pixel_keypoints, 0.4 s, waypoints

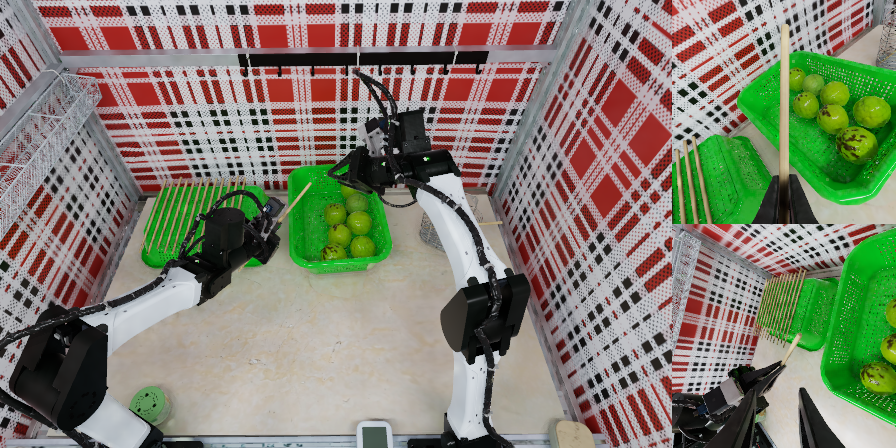R 5 -102 809, -78 0 62, 60 27 75, 30. L -139 2 885, 43 -39 82, 77 63 -11, 6. Camera 903, -1 -64 -77

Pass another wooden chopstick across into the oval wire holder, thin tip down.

R546418491488418484503435491 L406533462445494453440486451
